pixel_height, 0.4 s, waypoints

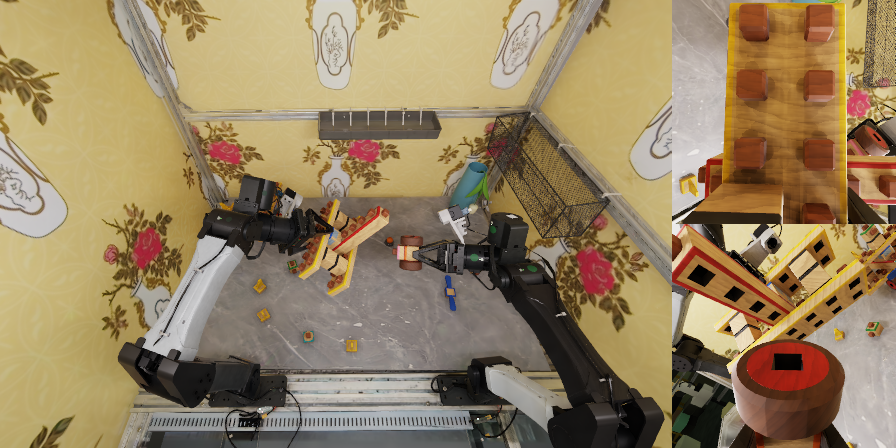R 182 541 365, -98 13 17, 21 72 66, 30. L -47 530 412, 77 57 28, 60 -80 -4, 63. Camera 882, -1 76 65, 100 2 0

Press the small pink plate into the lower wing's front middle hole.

R399256317500508505470 L313238406525515471459
